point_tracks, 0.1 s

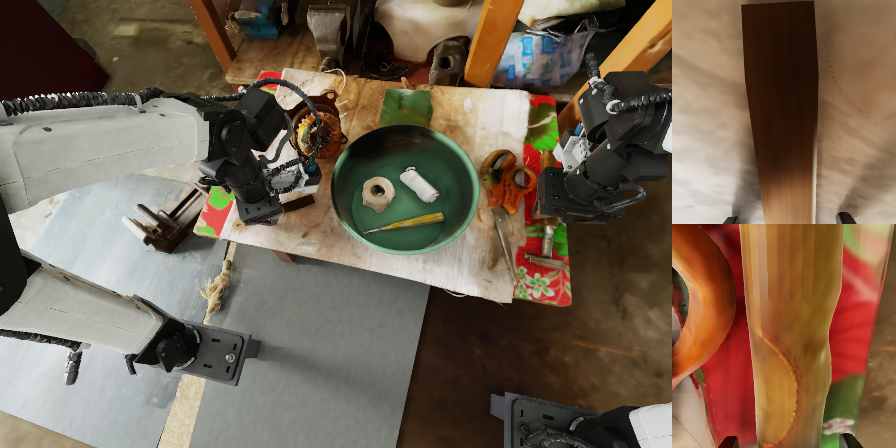R 366 -16 540, 10 38 92, 97 16 -17, 45. L -128 -25 602, 9 38 92, 31 86 -39, 44. Camera 877, -10 -37 -92
0: (597.7, 177.9, 0.430)
1: (530.9, 211.5, 0.546)
2: (572.6, 217.4, 0.534)
10: (246.1, 178.1, 0.492)
11: (272.6, 225.5, 0.589)
12: (264.7, 196.8, 0.614)

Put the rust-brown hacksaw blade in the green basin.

0: (597.3, 178.8, 0.431)
1: (530.3, 212.2, 0.547)
2: (572.7, 218.4, 0.535)
10: (248.4, 178.4, 0.494)
11: (274.7, 225.0, 0.592)
12: (266.7, 196.3, 0.617)
